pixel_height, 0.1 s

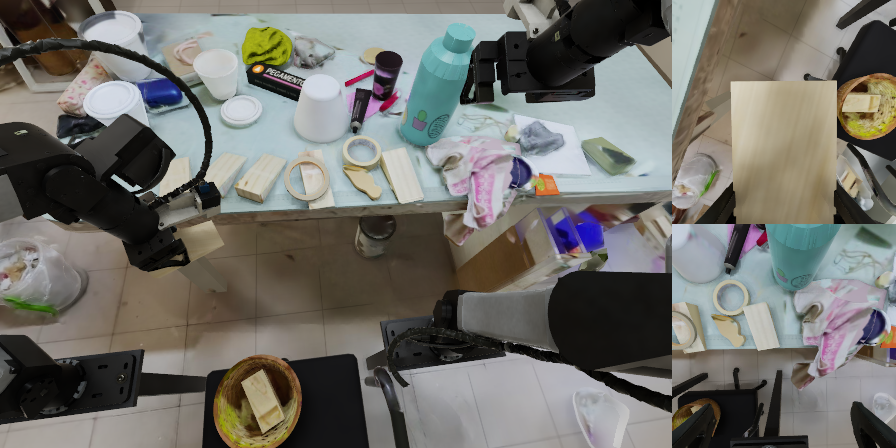R 238 282 345, -5 90 43, 99 0 10, 93. L -240 495 203, 14 99 5, 55 -3 -84, 57. Camera 580, 5 89 46, 100 -6 0

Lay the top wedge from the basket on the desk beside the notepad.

R500096298 L159225108504482501484
